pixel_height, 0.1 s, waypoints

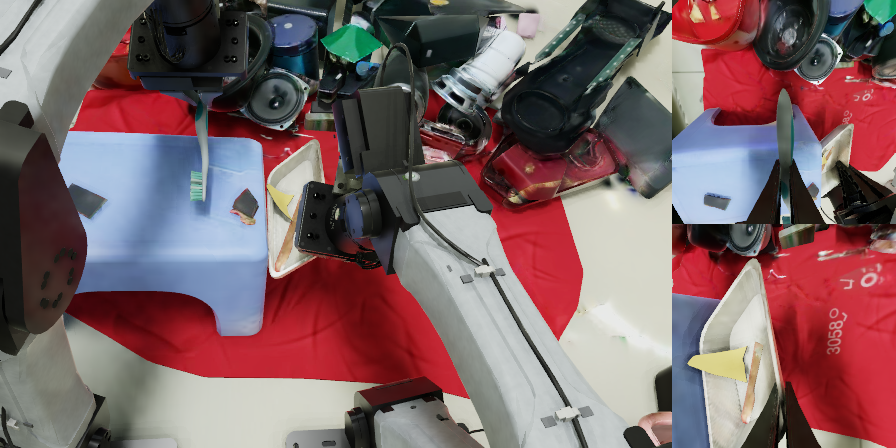R 69 601 346, -19 90 40, 98 22 -1, 8. L -68 507 441, 8 98 17, 100 -9 3, 10. Camera 711, 11 85 51, 99 -13 0

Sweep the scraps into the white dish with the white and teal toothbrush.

R326231111500501500492 L159092198503514500490
